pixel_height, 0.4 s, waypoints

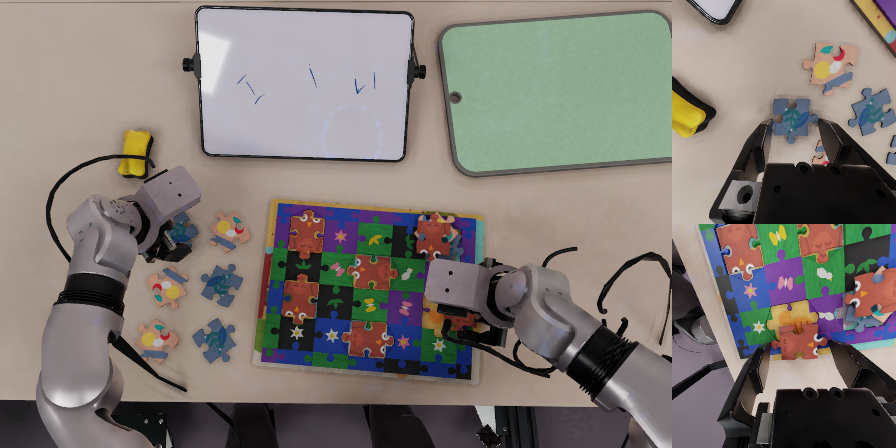R 160 827 96, -29 96 3, 21 3 98, 67. L -226 842 199, 24 96 15, 59 -2 -80, 53. Camera 859, -1 97 24, 100 1 0

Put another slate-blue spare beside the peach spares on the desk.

R451308033502490500494 L173234014501498501494
